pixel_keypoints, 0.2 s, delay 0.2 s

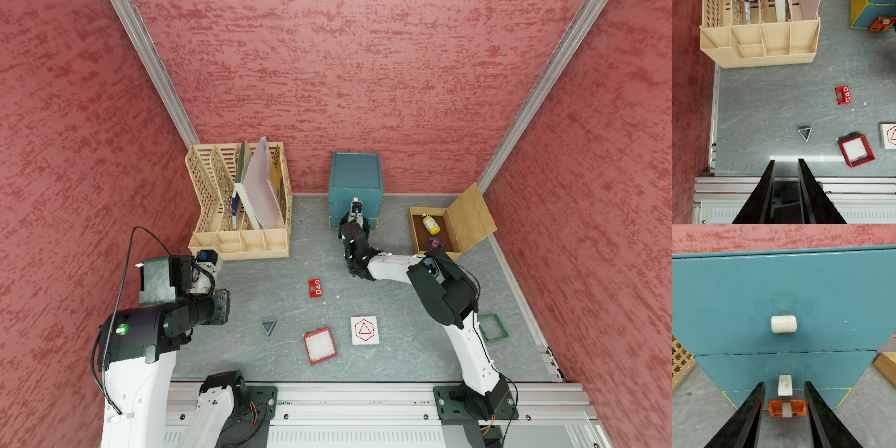R 64 -29 896, 5 -67 74, 100 6 -1, 39. L -267 177 579, -1 15 99, 100 1 1, 26. Camera 799, 1 -63 -78

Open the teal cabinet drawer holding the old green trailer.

R518520513512485514525486514 L356630500396615500374615500
